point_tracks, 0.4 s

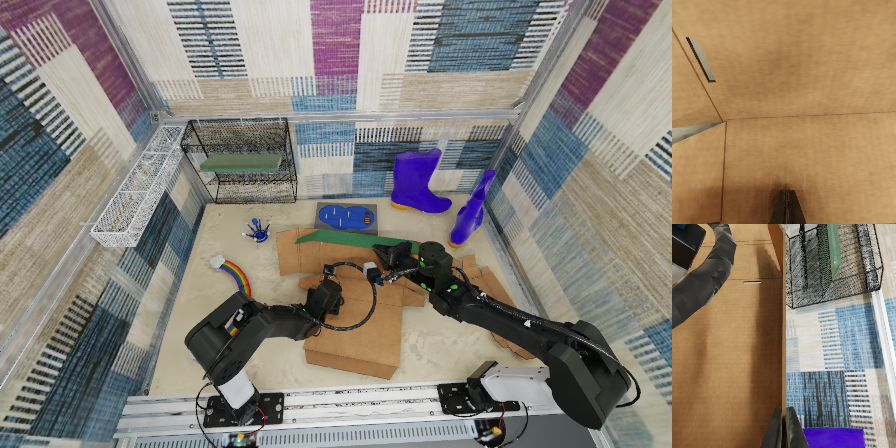R 116 69 799, -67 -38 64, 3 -87 -49, 3. L -23 219 931, 18 -16 97, 97 17 -16, 0. Camera 878, -1 -63 -77
0: (412.8, 269.1, 0.722)
1: (376.7, 251.8, 0.805)
2: (377.5, 245.1, 0.794)
10: (320.5, 306.9, 0.814)
11: (332.1, 291.4, 0.929)
12: (326.2, 290.2, 0.932)

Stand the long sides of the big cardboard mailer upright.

0: (409.1, 288.9, 0.723)
1: (374.2, 263.6, 0.795)
2: (375.0, 258.9, 0.782)
10: (320.1, 308.4, 0.818)
11: (331.0, 293.3, 0.934)
12: (325.1, 292.1, 0.937)
